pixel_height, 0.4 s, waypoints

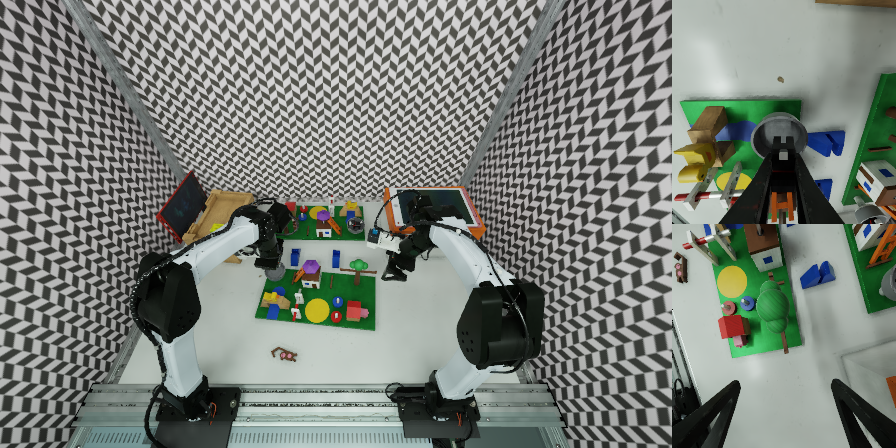R 147 641 373, -43 90 5, 29 8 95, 91. L -213 699 409, -10 99 8, 11 -7 99, 20. Camera 795, -1 77 64, 100 1 0

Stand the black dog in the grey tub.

R388264155500500500499 L274266088498500501488
